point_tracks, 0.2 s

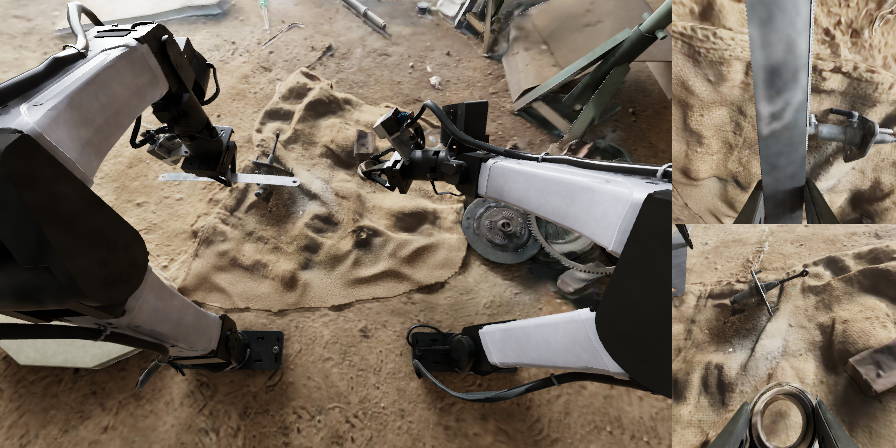R 79 -126 533, -78 -14 61, 48 -76 43, 42. L -224 -99 511, 2 40 91, 10 -91 40, 25. Camera 589, 0 -38 -93
0: (427.9, 166.3, 0.460)
1: (366.3, 175.9, 0.520)
2: (378.0, 157.1, 0.547)
10: (197.9, 134.1, 0.401)
11: (231.6, 167.8, 0.520)
12: (225.6, 185.7, 0.502)

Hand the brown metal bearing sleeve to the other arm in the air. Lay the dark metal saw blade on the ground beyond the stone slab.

0: (404.7, 166.1, 0.431)
1: (341.4, 189.2, 0.470)
2: (343.4, 167.4, 0.491)
10: (143.8, 132.7, 0.394)
11: (189.3, 168.4, 0.511)
12: (183.4, 182.3, 0.498)
